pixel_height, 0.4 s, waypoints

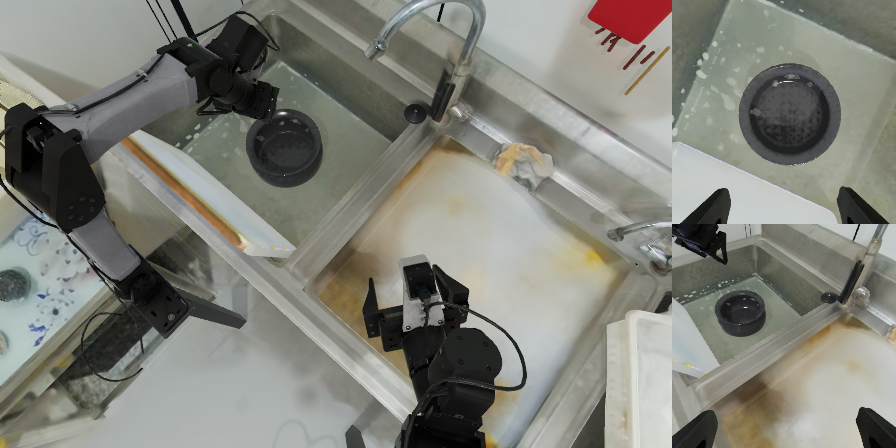R 100 564 104, -12 47 88, 98 -8 18, 91. L -165 695 494, 13 91 40, 96 -1 -29, 69. Camera 901, 0 95 32, 100 0 0

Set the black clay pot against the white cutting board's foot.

R391291305489495507501 L282143098476537512498
